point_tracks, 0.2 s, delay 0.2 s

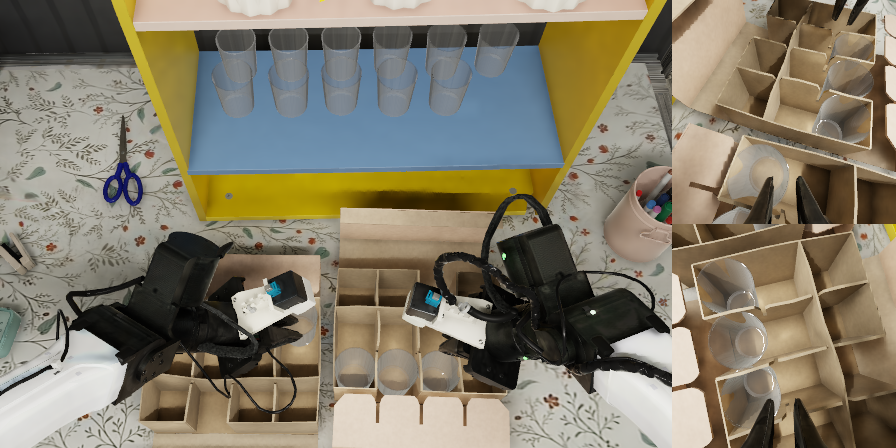R 138 143 787, -49 24 84, 28 -87 41, 14. L -58 130 808, 73 13 67, 26 86 -45, 15. Camera 869, 0 -46 -89
0: (523.2, 332.6, 0.686)
1: (447.7, 356.0, 0.780)
2: (453.6, 329.5, 0.794)
10: (204.5, 327.1, 0.728)
11: (292.0, 342.6, 0.800)
12: (285.7, 316.4, 0.816)

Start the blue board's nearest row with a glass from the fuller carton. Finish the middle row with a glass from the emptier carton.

0: (512.4, 339.0, 0.709)
1: (441.8, 363.8, 0.802)
2: (447.6, 338.2, 0.817)
10: (220.3, 327.5, 0.743)
11: (304.6, 340.9, 0.817)
12: (297.8, 315.5, 0.832)
